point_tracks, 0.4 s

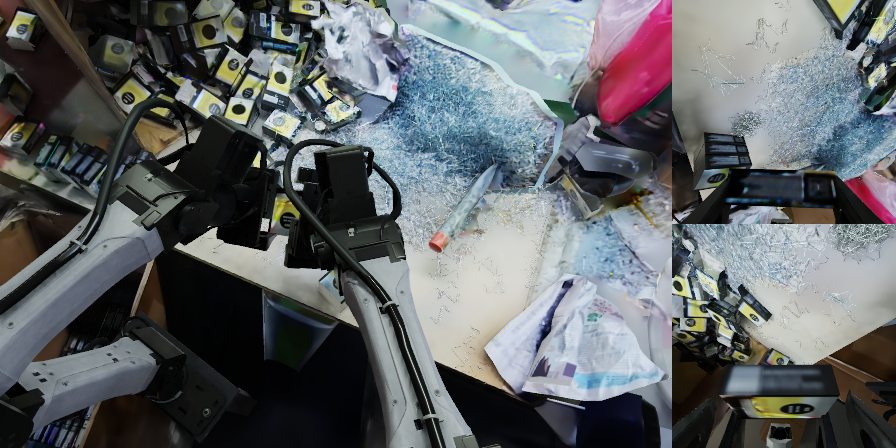R -59 -14 703, -45 -13 88, -15 99 7, 92. L -95 -21 710, 35 2 94, 15 -99 -3, 67. Camera 800, 0 -41 -91
0: (332.2, 224.8, 0.597)
1: (302.0, 177.3, 0.699)
2: (291.6, 251.0, 0.706)
10: (228.1, 205.3, 0.598)
11: (277.3, 181.7, 0.708)
12: (268.7, 238.5, 0.711)

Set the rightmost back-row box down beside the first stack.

0: (329.3, 223.8, 0.606)
1: (301.8, 178.8, 0.710)
2: (291.6, 248.1, 0.718)
10: (228.1, 205.4, 0.597)
11: (277.0, 183.0, 0.708)
12: (268.9, 237.2, 0.711)
